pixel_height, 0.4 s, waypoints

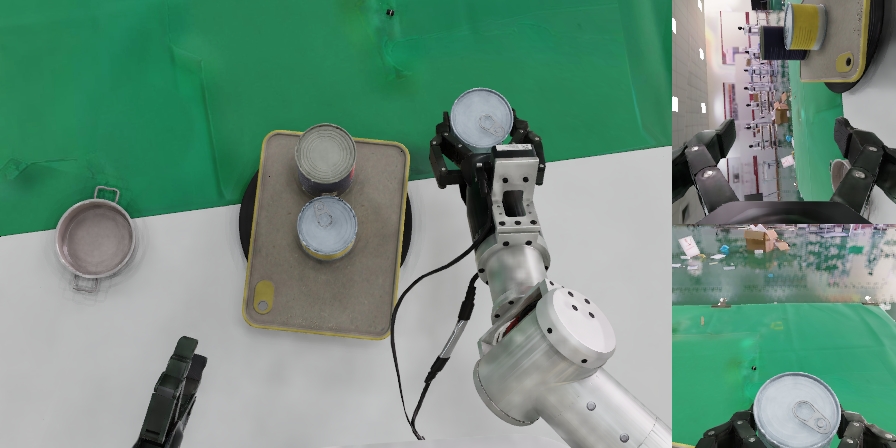R 172 1024 326, -3 60 80, 100 -1 4, 73. L -165 1026 53, 28 16 95, -5 99 -15, 89. Camera 1196, 0 98 19, 100 0 0

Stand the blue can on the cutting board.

R400202207500458500484 L193347170500500500501
